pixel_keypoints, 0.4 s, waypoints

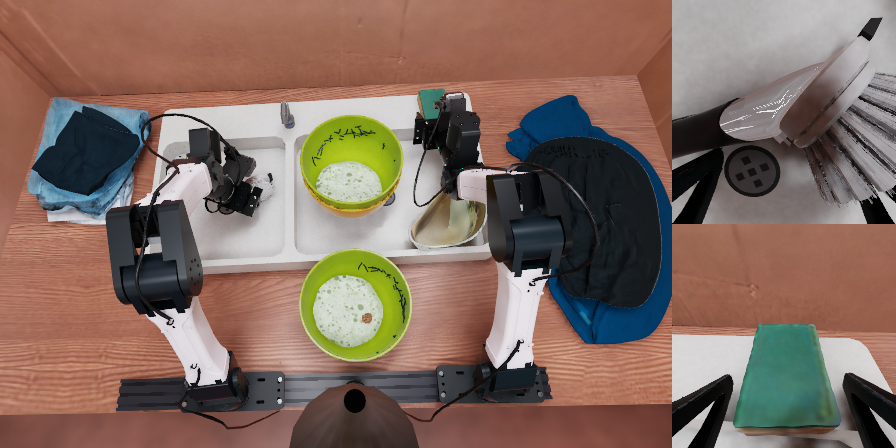R 243 -262 958, -8 -74 67, 99 -11 -1, 91. L -231 -63 956, 12 11 99, 93 34 -15, 91. Camera 887, -4 -38 -93

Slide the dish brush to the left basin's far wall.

R614384502578342502624335502 L389410527429437524388417524
